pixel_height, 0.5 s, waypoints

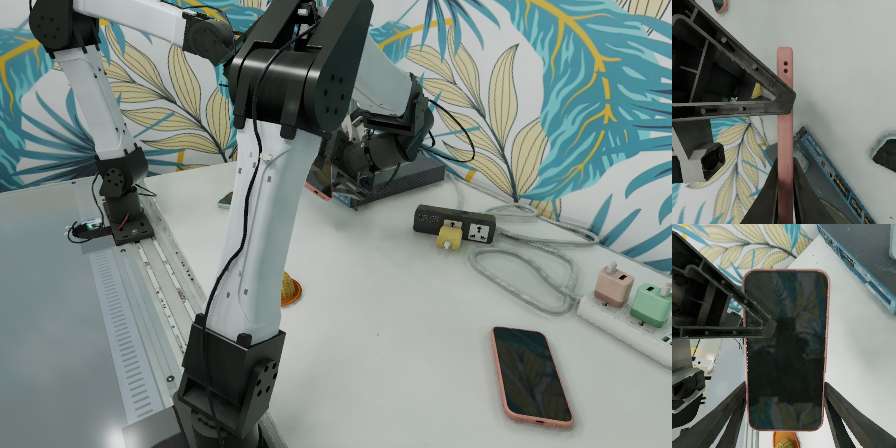R -28 289 709, -70 48 54, 69 67 29, 74. L -52 255 764, 65 76 -7, -73 64 23, 12. Camera 432, 0 48 88, 100 0 0

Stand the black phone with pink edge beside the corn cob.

R320175143499500500458 L309150171499500500488
